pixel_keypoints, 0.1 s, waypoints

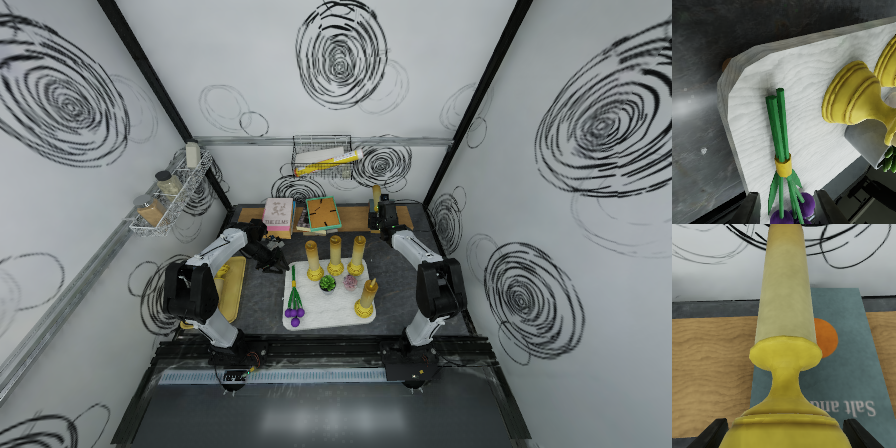R 196 -31 924, 3 -27 96, 100 3 -2, 70. L -207 179 816, 58 63 51, 81 -42 -40, 34. Camera 885, 0 -63 -78

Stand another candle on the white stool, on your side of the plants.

R550499486537488487553489488 L425542501454563498442571504
